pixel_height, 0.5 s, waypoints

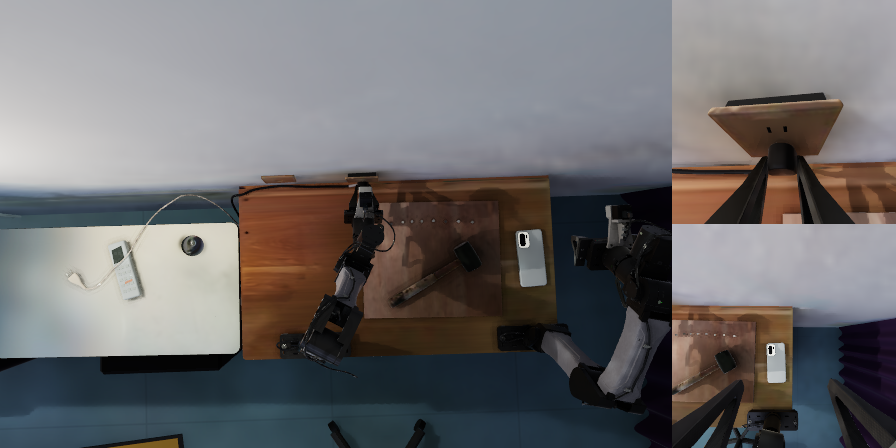R 591 1141 24, -1 89 45, 100 -2 4, 92. L 71 1351 162, 1 33 94, 100 -1 0, 31. Camera 1450, 0 100 5, 100 0 0

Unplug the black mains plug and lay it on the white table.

R596239309 L362203099501498501469
